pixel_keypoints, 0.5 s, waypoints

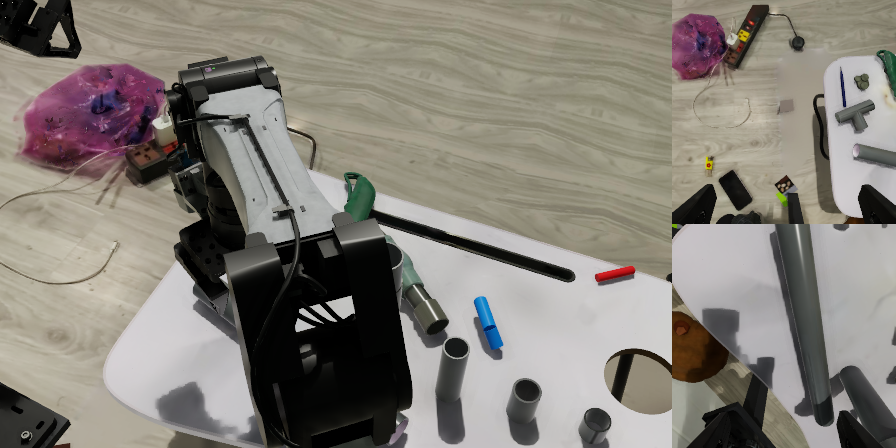R -89 62 828, -3 66 75, 80 -44 41, 70. L -313 -196 853, 25 25 94, 88 34 -32, 95. Camera 817, 0 -66 -75

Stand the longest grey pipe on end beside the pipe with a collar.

R382465635375622608434547614 L132135500
